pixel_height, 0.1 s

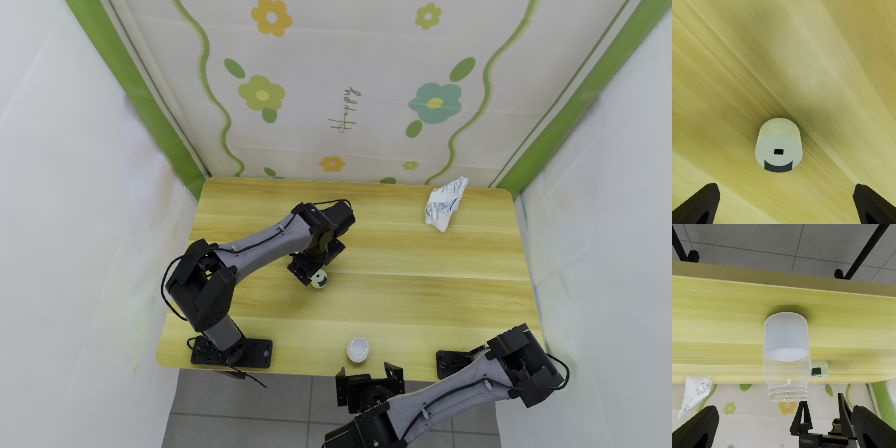R 69 838 82, -9 78 61, -99 -2 -11, 92. L -44 861 338, 0 100 1, 68 -1 73, 92. Camera 946, 0 88 48, 100 0 0

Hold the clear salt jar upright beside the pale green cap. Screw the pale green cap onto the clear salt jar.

R364368117507496498500 L317267086499500502500
